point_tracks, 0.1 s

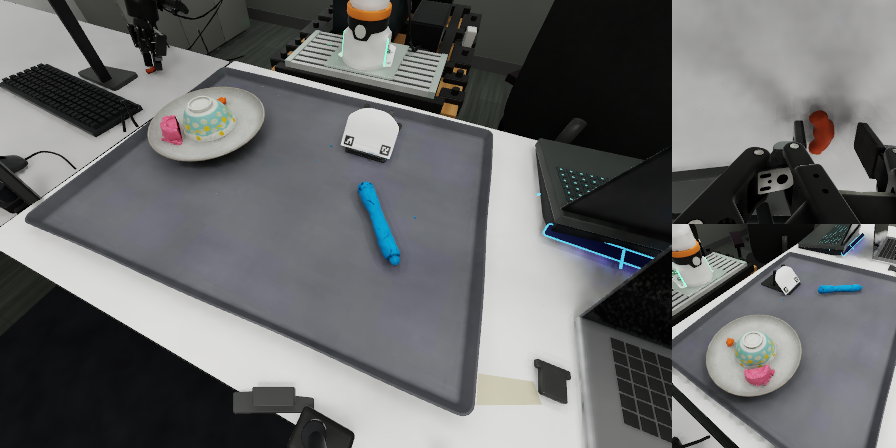R -560 -490 819, -19 76 62, 85 44 -29, 42. Camera 421, 2 -56 -83
0: (143.5, 15.7, 0.745)
1: (146.8, 61.6, 0.828)
2: (160.1, 67.2, 0.810)

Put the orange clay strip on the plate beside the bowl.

0: (141.3, 19.3, 0.750)
1: (144.6, 65.0, 0.830)
2: (158.0, 70.2, 0.813)
